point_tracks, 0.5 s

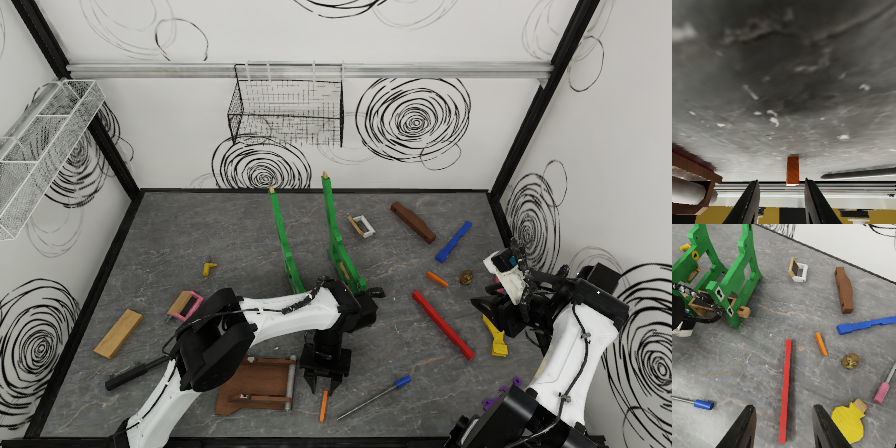R 293 142 760, -49 -9 87, 79 -47 40, 39. L -29 354 832, -9 91 40, 99 13 -7, 34. Camera 897, 1 -64 -77
0: (543.0, 313.7, 0.656)
1: (475.2, 304.5, 0.748)
2: (494.0, 288.2, 0.772)
10: (327.5, 344.5, 0.784)
11: (335.1, 390.3, 0.830)
12: (310.5, 386.3, 0.834)

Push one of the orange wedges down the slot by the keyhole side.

0: (543.1, 313.7, 0.656)
1: (475.1, 304.6, 0.748)
2: (494.0, 288.2, 0.772)
10: (328.8, 350.0, 0.787)
11: (337.5, 394.5, 0.835)
12: (312.9, 390.7, 0.839)
